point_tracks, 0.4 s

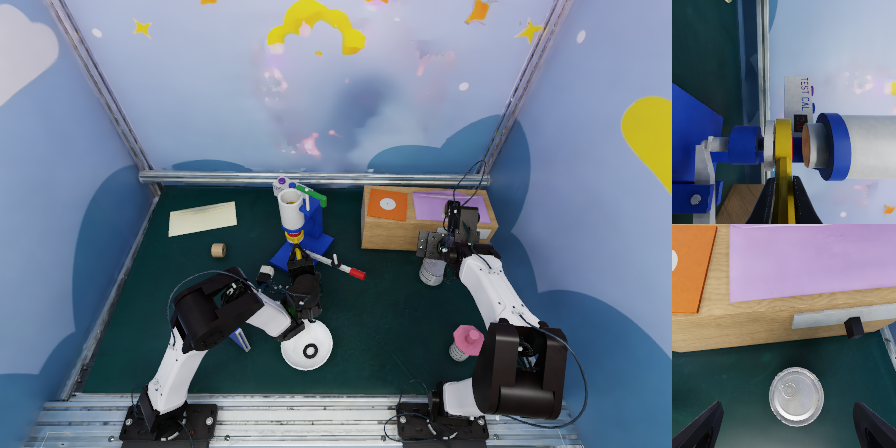R 280 55 884, 8 -3 100, 99 13 -8, 94. L -108 70 908, -24 -76 61, 0 -63 -78, 13. Camera 880, 2 -63 -77
0: (452.9, 249.7, 0.765)
1: (419.3, 241.9, 0.889)
2: (462.3, 247.5, 0.880)
10: (304.8, 287.5, 0.835)
11: (296.3, 245.9, 0.895)
12: (297.4, 252.7, 0.920)

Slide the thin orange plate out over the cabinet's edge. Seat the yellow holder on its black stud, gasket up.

0: (448.2, 230.8, 0.763)
1: (417.1, 230.0, 0.887)
2: (456.8, 235.0, 0.877)
10: (304.8, 287.5, 0.835)
11: (296.5, 247.3, 0.900)
12: (297.2, 251.4, 0.915)
